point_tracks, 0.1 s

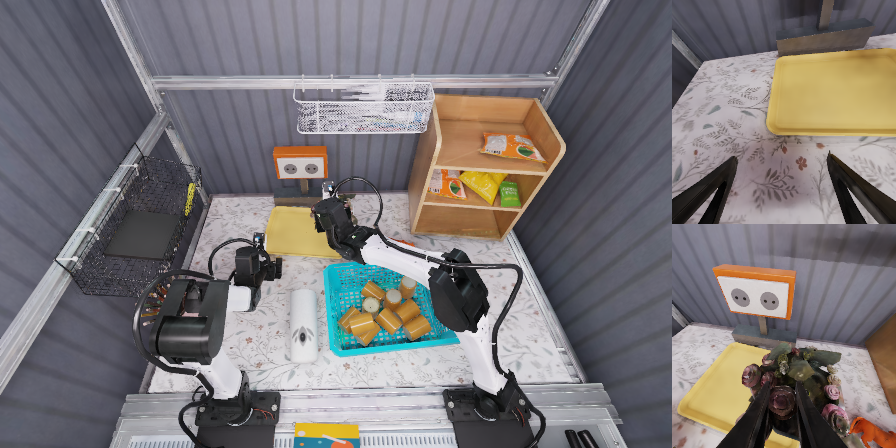R -19 -52 911, -14 -49 86, 98 -16 7, 25. L -233 110 968, -1 -31 95, 100 9 4, 90. Camera 873, -1 -63 -77
0: (335.1, 226.5, 0.808)
1: (322.3, 207.9, 0.910)
2: (337.0, 205.6, 0.913)
10: (254.2, 275.6, 0.854)
11: (280.7, 259.6, 0.970)
12: (246.4, 256.7, 0.966)

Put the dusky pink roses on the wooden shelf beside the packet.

0: (343.7, 218.8, 0.751)
1: (335.0, 195.6, 0.849)
2: (342.0, 194.9, 0.850)
10: (256.2, 270.1, 0.843)
11: (285.5, 256.3, 0.956)
12: (251.7, 250.1, 0.959)
